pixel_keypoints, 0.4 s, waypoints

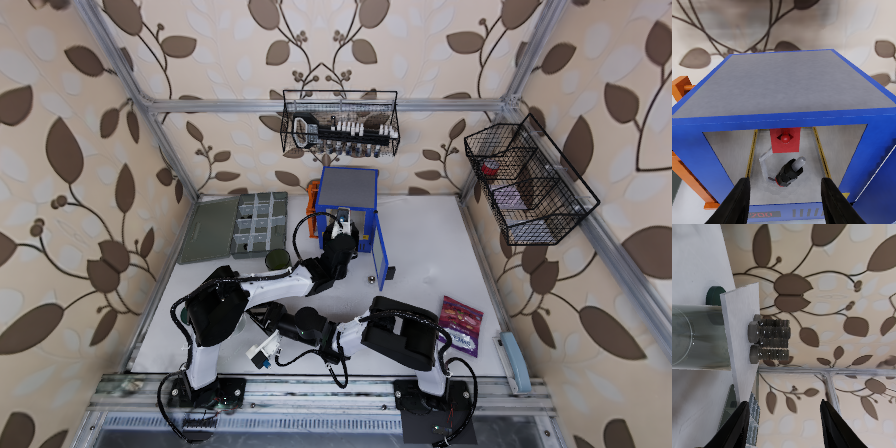R -222 237 764, -95 -23 22, -3 -62 -78, 50. L 24 3 882, 13 -63 76, 99 11 -8, 50. Camera 895, -2 -63 -78

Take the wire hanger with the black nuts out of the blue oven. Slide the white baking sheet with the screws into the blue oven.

R453665546417649541412636553 L507529537522491532498488531
